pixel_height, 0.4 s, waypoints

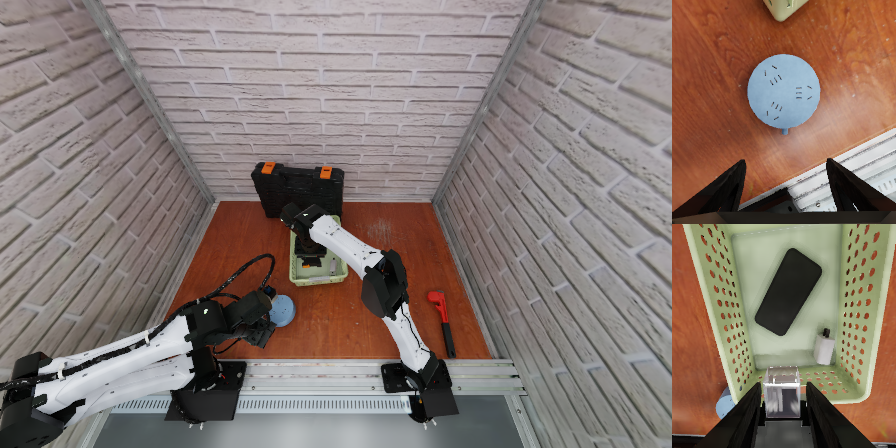R -80 664 397, -3 98 20, 100 3 2, 43. L -225 716 174, 14 96 25, 88 0 -47, 80. Camera 800, 1 78 63, 100 -1 0

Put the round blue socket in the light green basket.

R311254118498501496457 L262324084500500500499
